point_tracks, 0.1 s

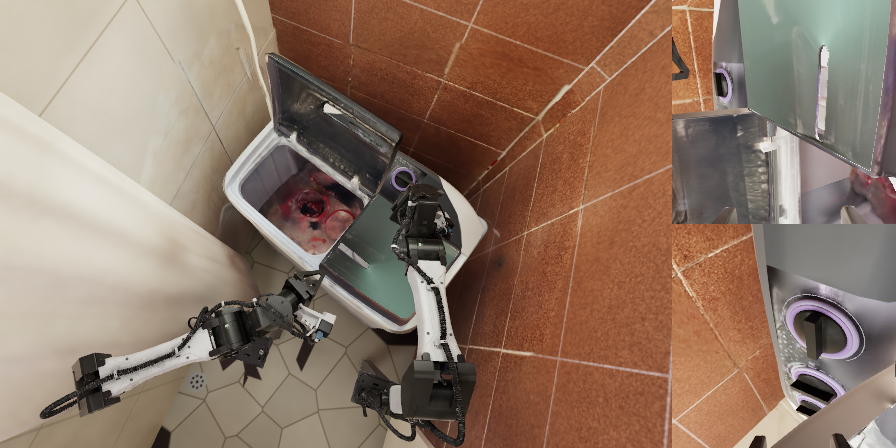R 185 -83 863, 8 -58 81, -48 69 54, 30. L -43 134 827, 66 -42 62, -31 60 74, 47. Camera 1392, 0 -28 -96
0: (414.4, 218.0, 0.766)
1: (415.2, 183.9, 0.850)
2: (403.5, 198.4, 0.876)
10: (280.4, 307.6, 0.753)
11: (314.6, 285.7, 0.852)
12: (322.2, 272.5, 0.802)

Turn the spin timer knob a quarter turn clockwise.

done
